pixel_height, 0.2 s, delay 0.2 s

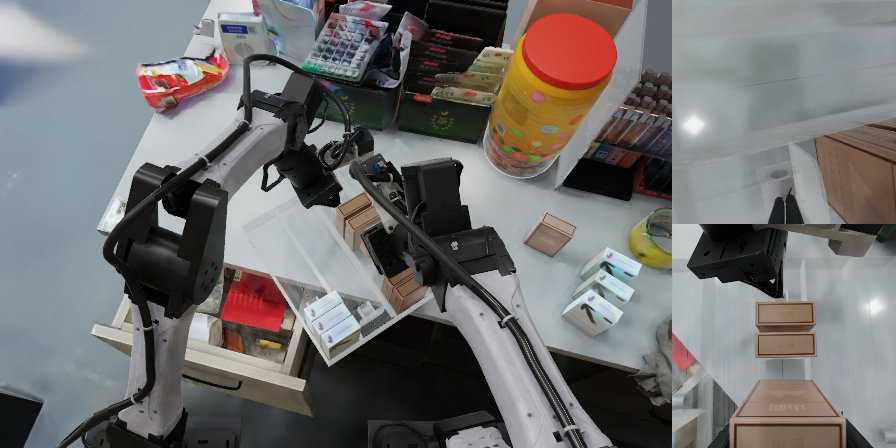R 71 703 315, -26 83 50, 85 -4 52, 54. L -6 816 423, 45 89 -9, 38 -28 -88, 0. Camera 860, 0 91 42, 100 0 0

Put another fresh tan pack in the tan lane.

R384236143498499500488 L324209019497500509500
